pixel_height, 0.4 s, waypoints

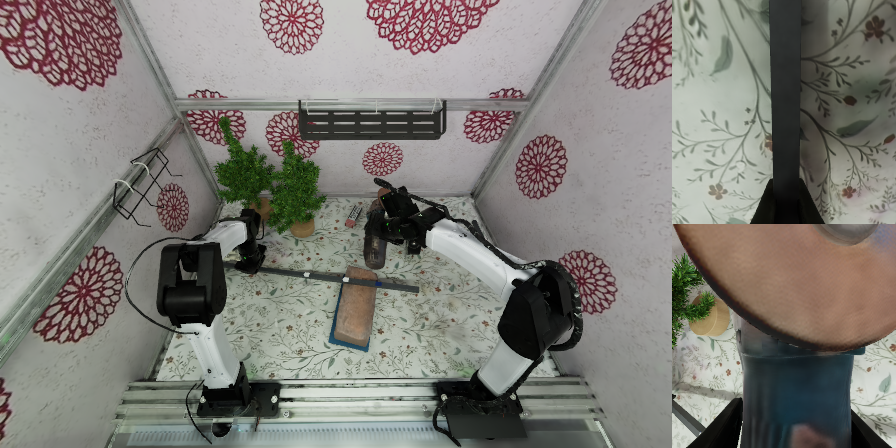R 127 614 477, -27 80 54, 92 38 -10, 67. L -280 759 421, -10 99 3, 23 -1 97, 14. Camera 795, 0 77 63, 100 0 0

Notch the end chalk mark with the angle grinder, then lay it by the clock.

R381225161498498471460 L255269036499499500486
